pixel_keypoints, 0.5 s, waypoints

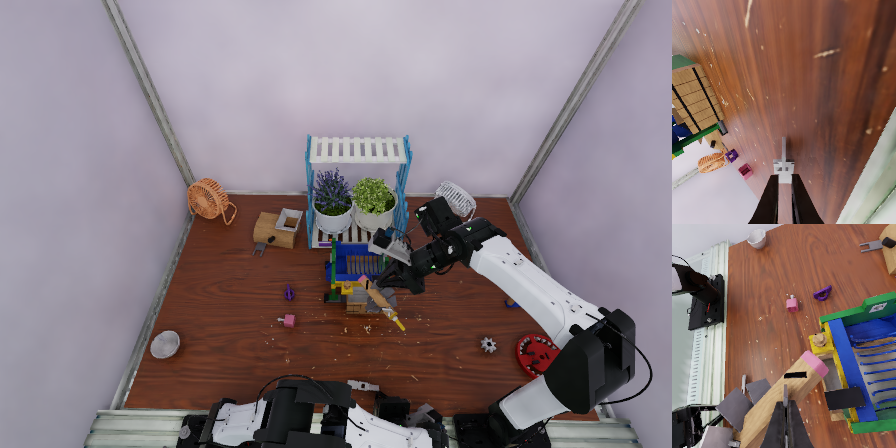R 101 129 744, -74 48 47, 14 -57 81, 3. L 100 400 769, -17 -13 98, -11 99 11, 10. Camera 882, 0 -63 -77

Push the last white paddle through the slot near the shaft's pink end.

R592552500545590504545583497 L558805534541758529542743530
